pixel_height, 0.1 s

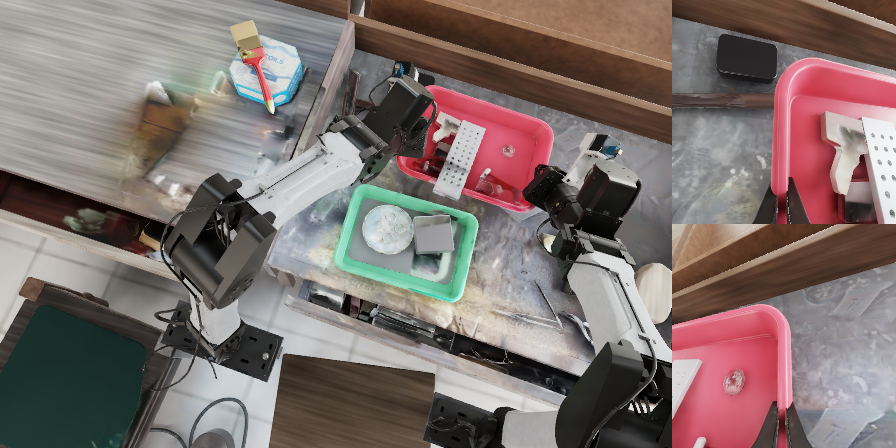R 367 784 330, 0 61 79, 87 39 -31, 6. L 133 777 407, 41 75 51, 91 -29 -30, 6. Camera 892, 0 96 28, 100 0 0

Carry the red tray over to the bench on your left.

R524172112499502497494 L390129116500503496494
